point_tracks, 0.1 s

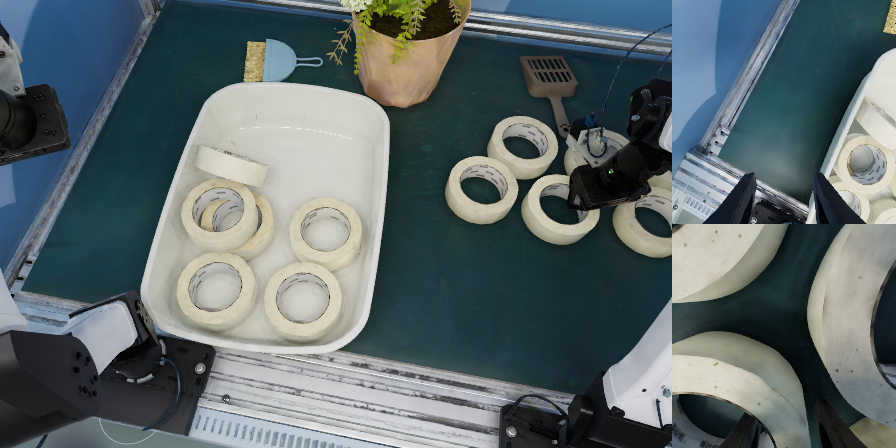R 420 -39 845, -5 34 94, 97 -19 12, 37. L -355 -105 607, -14 0 99, 95 -28 14, 42. Camera 746, 0 -47 -88
0: (626.3, 169.7, 0.732)
1: (568.7, 204.0, 0.841)
2: (599.4, 197.7, 0.848)
10: (-9.4, 116.7, 0.488)
11: (70.1, 131.7, 0.611)
12: (17.5, 144.6, 0.603)

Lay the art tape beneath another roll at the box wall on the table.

0: (631.7, 163.1, 0.719)
1: (572.5, 198.9, 0.829)
2: (604.3, 192.4, 0.835)
10: (-9.4, 116.9, 0.488)
11: (70.2, 131.8, 0.611)
12: (17.7, 144.7, 0.603)
